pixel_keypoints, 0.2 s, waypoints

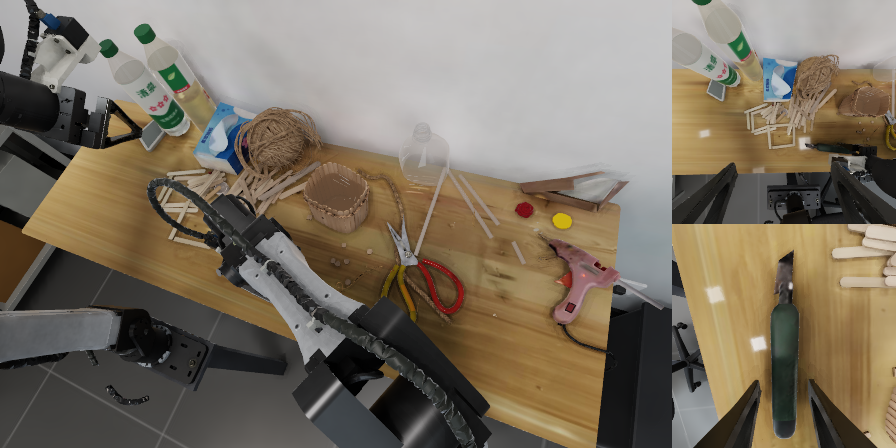R -117 92 670, -12 27 96, 44 -85 30, 50. L -328 -142 526, 32 -2 95, 92 25 -31, 93. Camera 651, -17 -41 -90

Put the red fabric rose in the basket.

R434539345426583377453527376
